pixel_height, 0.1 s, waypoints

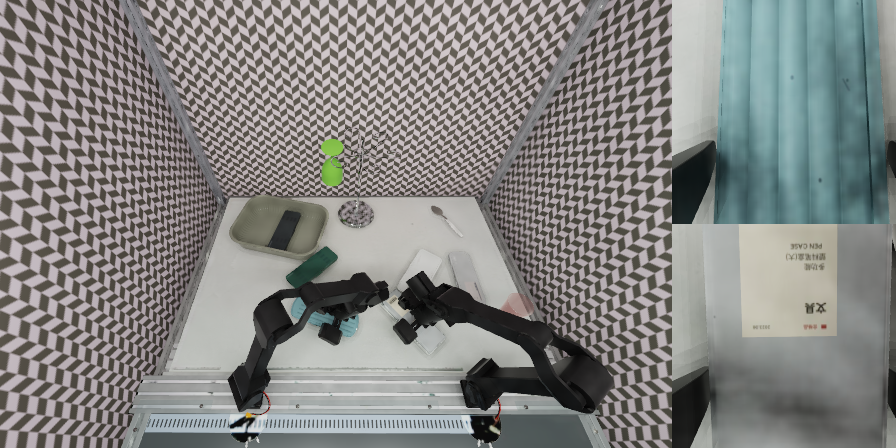R 235 858 321, -16 97 20, 78 1 62, 84. L -26 857 336, -44 88 16, 34 0 94, 86. Camera 877, 0 77 64, 100 1 0

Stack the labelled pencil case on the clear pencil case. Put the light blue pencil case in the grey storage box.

R412320017500500500461 L329316017499500500460
